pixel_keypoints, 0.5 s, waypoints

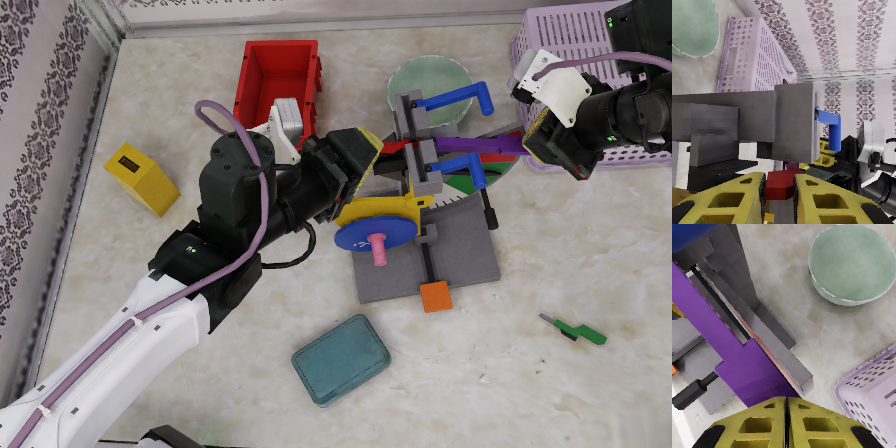R 232 -100 725, -41 4 91, 52 -81 27, 0. L 39 -83 693, 74 -49 45, 21 -46 -86, 13. Camera 853, -13 -40 -91

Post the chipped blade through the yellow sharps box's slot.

R775366525694414521700396522 L418471489508391499504406482
